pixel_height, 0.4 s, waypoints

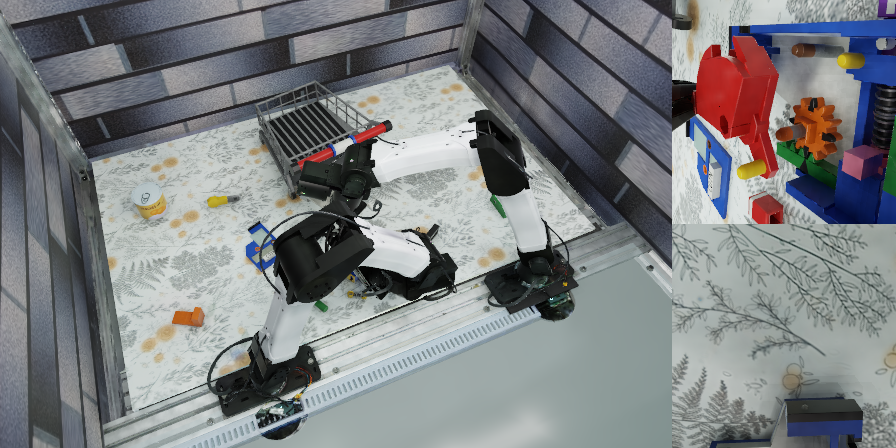R -5 884 635, -17 97 18, 63 -3 77, 7. L 39 889 546, -52 59 62, 50 80 -34, 16. Camera 955, 0 81 59, 100 0 0

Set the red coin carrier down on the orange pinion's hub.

R332231070498497502494 L355263066500500500501
